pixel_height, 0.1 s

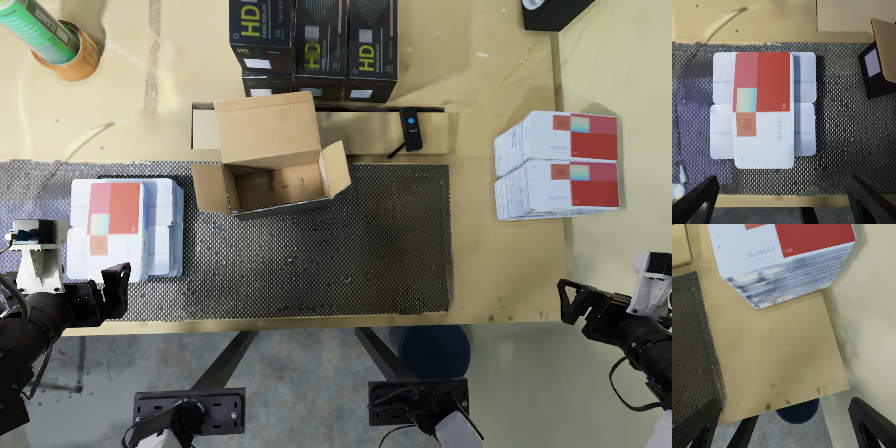R 466 554 -58, 11 88 47, 97 1 -25, 94. L -309 566 -20, 0 88 48, 100 -1 1, 93. Camera 769, 9 99 9, 100 -9 0

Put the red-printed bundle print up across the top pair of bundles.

R592293215500500500501 L091274208501500500501
